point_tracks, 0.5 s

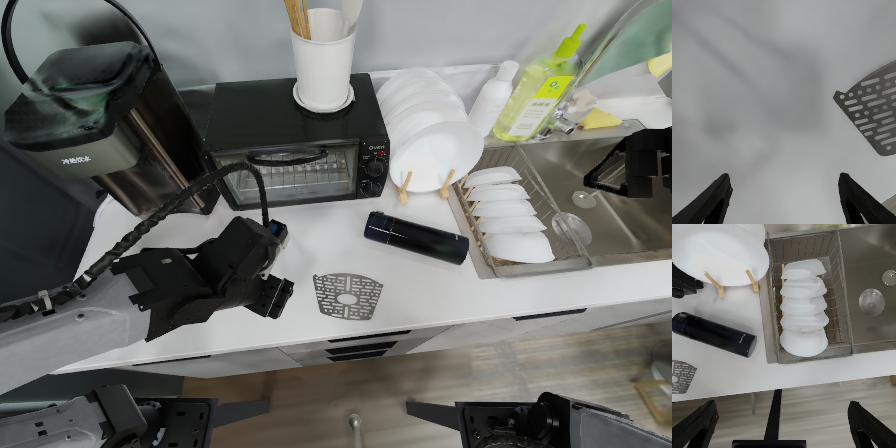R 355 -52 325, 1 5 100, 100 1 -1, 93. L -125 115 525, 20 18 96, 90 36 -25, 78. Camera 563, -1 -52 -85
0: (808.7, 145.5, 0.205)
1: (587.1, 179.4, 0.325)
2: (683.8, 180.5, 0.324)
10: (237.0, 287.0, 0.410)
11: (293.1, 294.9, 0.513)
12: (250.0, 273.8, 0.538)

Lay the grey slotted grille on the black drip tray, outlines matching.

10: (267.5, 272.7, 0.421)
11: (319.6, 296.0, 0.508)
12: (294.0, 259.7, 0.548)
